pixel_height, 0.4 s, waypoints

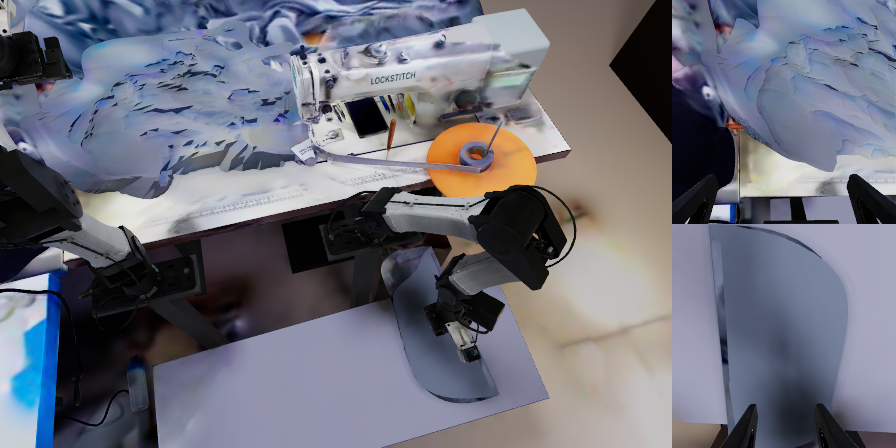R 264 1008 247, 10 98 -18, -95 4 -32, 42. L -503 502 545, -12 87 48, 97 0 24, 95. Camera 1145, 0 88 47, 100 0 0

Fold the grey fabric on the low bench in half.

R456313159523503512501 L037078643
